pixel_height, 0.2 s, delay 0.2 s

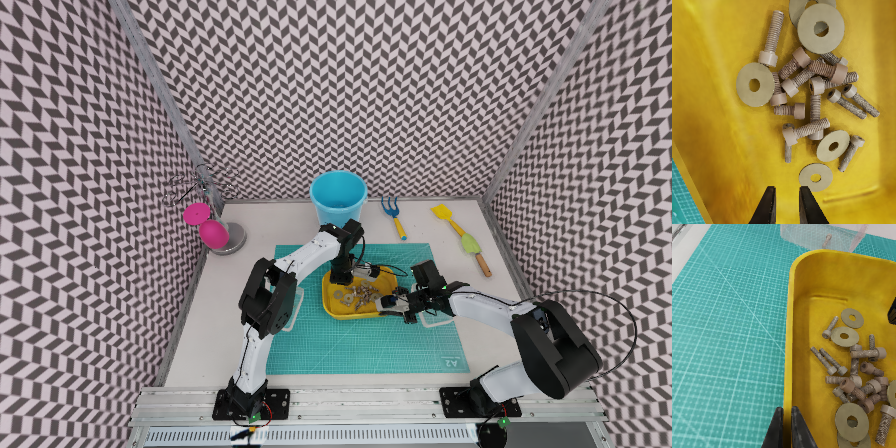R 128 820 313, -79 62 -3, -15 -15 98, 7. L 20 822 420, 15 99 -3, -15 0 -99, 16. Camera 882, -1 78 63, 100 2 0

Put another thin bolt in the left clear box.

R382312062500500500495 L347283046500499502499
